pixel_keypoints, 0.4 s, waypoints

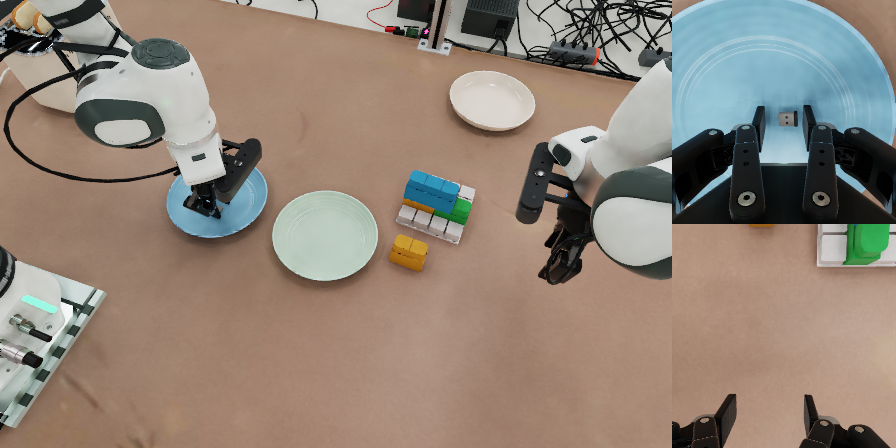R 335 56 674, 0 55 83, 42 -76 50, 58. L -233 -36 859, -1 54 84, -39 77 -50, 35. Camera 719, 0 -55 -84

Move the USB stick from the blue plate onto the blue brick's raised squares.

R749489500708586498716523502 L368412494376486495388458492
